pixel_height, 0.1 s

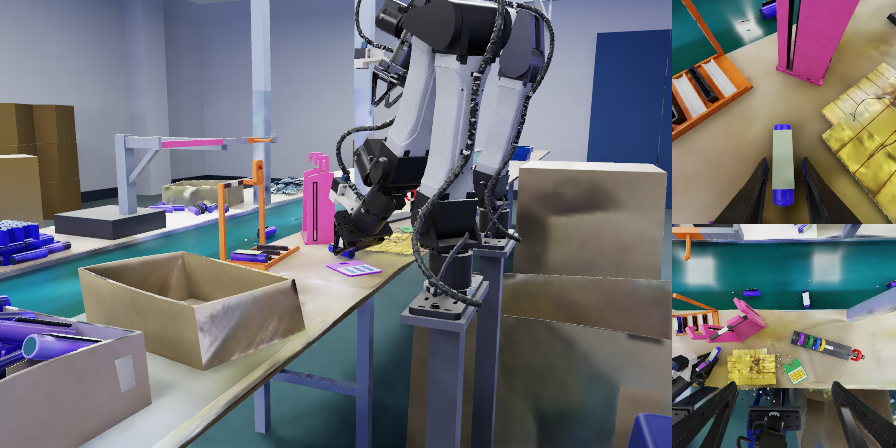R 108 -45 1357, -42 89 17, 39 1 92, 93. L 20 241 1078, -40 69 60, 83 0 55, 37. Camera 258, 0 18 98, 100 0 0

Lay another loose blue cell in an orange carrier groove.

L346250015500499500501
